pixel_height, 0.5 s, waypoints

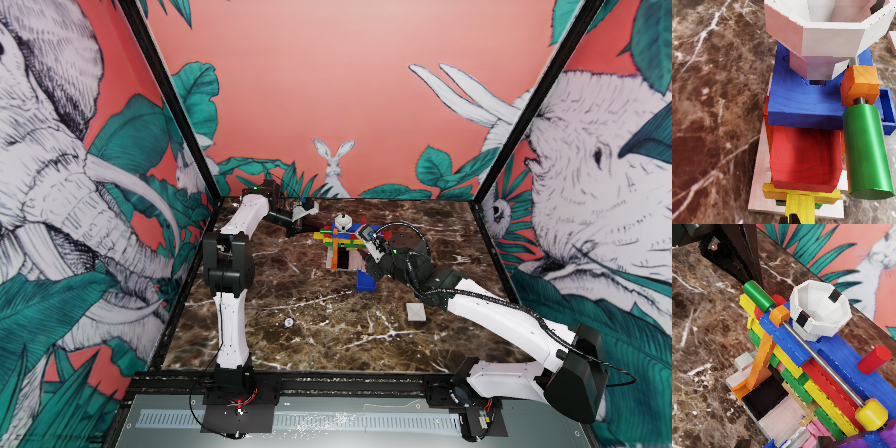R 88 623 431, -51 45 73, 70 -27 66, 30. L -62 709 571, 86 51 2, 2 0 -100, 0. Camera 874, 1 77 64, 100 -1 0

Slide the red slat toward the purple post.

R371282187538496460499 L315229165
